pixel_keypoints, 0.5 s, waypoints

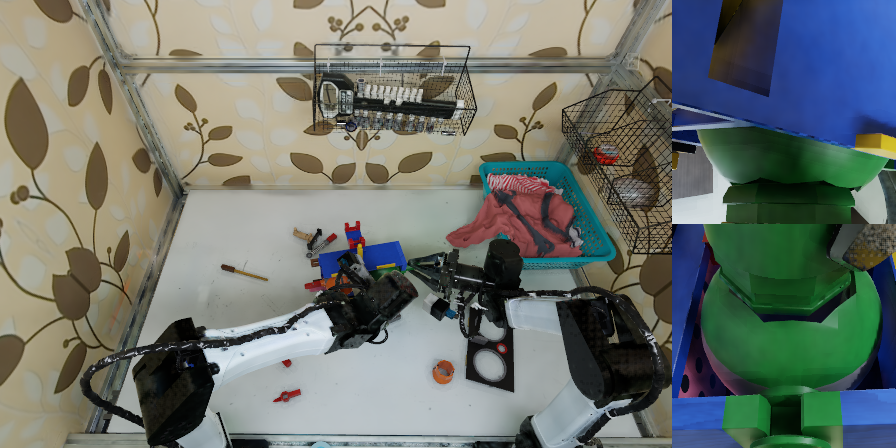R 172 94 864, -94 -18 30, -6 -75 -66, 16. L 108 143 811, 33 -11 94, 71 -62 -32, 44. Camera 893, -2 -63 -78

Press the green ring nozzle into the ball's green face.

R632581500576570497577557502 L538627504554593512547601494
